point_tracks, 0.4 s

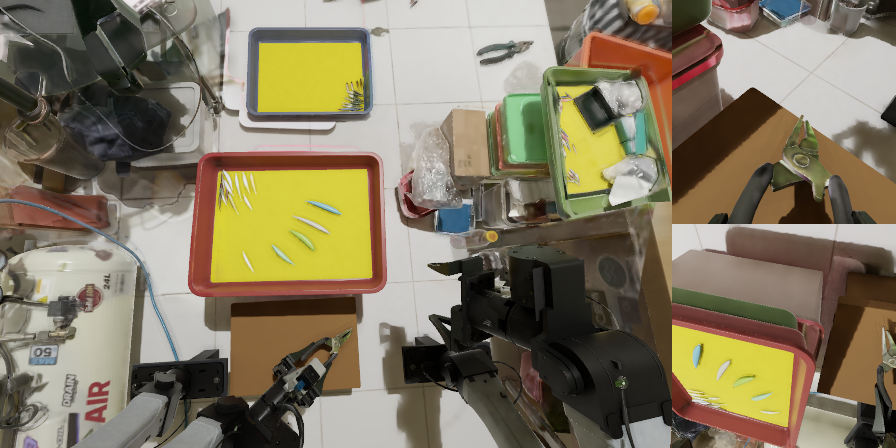R 173 119 503, -46 -6 89, 6 99 9, 92. L -39 299 652, 65 -45 61, 67 72 -18, 57. Camera 912, 3 -17 -98
0: (502.0, 316.0, 0.396)
1: (434.5, 261.1, 0.498)
2: (436.2, 323.6, 0.508)
10: (277.5, 400.3, 0.579)
11: (330.1, 370.5, 0.645)
12: (307.8, 343.1, 0.659)

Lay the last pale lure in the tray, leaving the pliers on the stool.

0: (502.0, 316.1, 0.397)
1: (434.6, 261.1, 0.498)
2: (436.2, 323.8, 0.508)
10: (272.2, 396.4, 0.596)
11: (321.7, 364.7, 0.668)
12: (300.6, 340.3, 0.676)
